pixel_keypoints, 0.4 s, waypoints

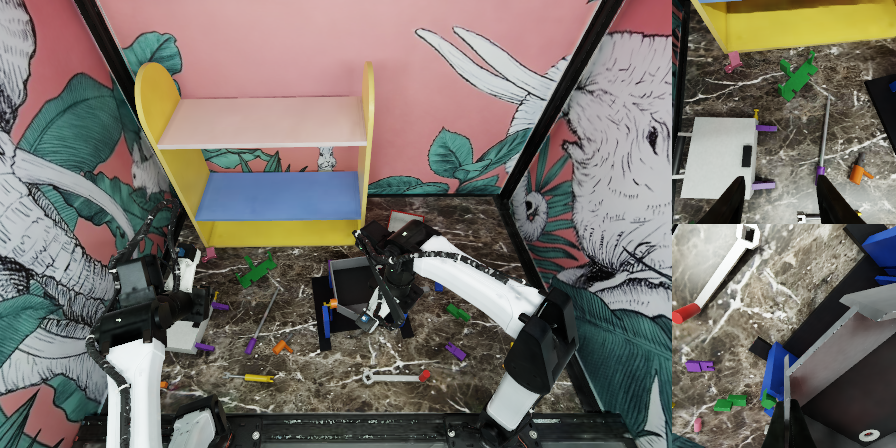R 128 188 772, 1 64 77, -73 -52 45, 3. L -298 154 730, 6 0 100, 100 7 -6, 49. Camera 878, 0 -64 -77

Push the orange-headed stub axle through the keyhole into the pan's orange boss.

R561584511556625512550619508 L334625500379607500351603500
